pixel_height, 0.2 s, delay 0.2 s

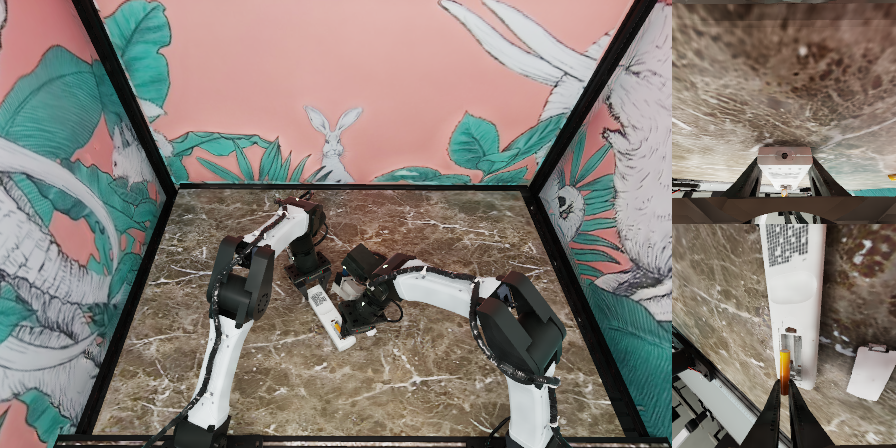R 27 834 354, -44 88 -18, 79 47 38, 9. L -51 864 475, 18 93 -33, 85 2 52, 48. Camera 881, 0 78 63, 100 0 0

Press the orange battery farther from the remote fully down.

R344331049502500502494 L314293010502501502482
